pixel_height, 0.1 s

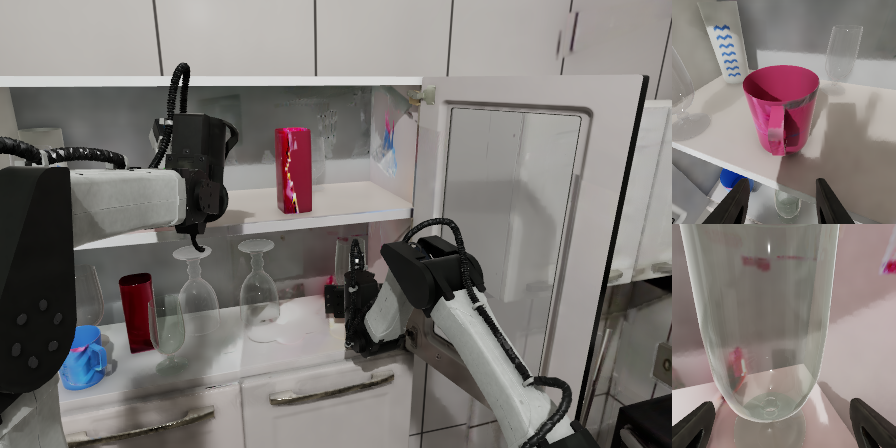R 45 466 959, 0 5 100, 100 -2 1, 93. L -267 182 675, -58 23 78, 80 2 59, 46. Camera 528, 0 31 95, 100 0 0

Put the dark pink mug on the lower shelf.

R353280112510500505501 L156183369508507500499
